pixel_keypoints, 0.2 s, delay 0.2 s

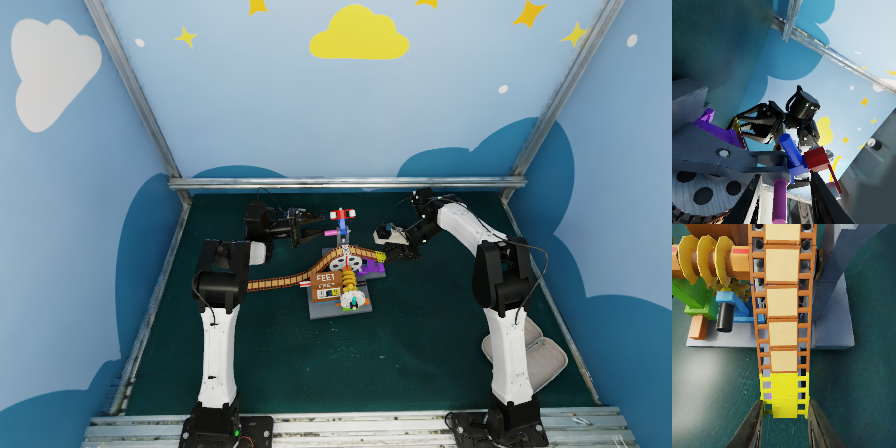R 148 92 989, -66 54 52, -16 -78 61, 34. L -43 3 979, 99 -10 10, -5 -90 -42, 36. Camera 906, 2 -63 -78

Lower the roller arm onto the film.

R582515500552552511550542490 L455506506496489509497510505
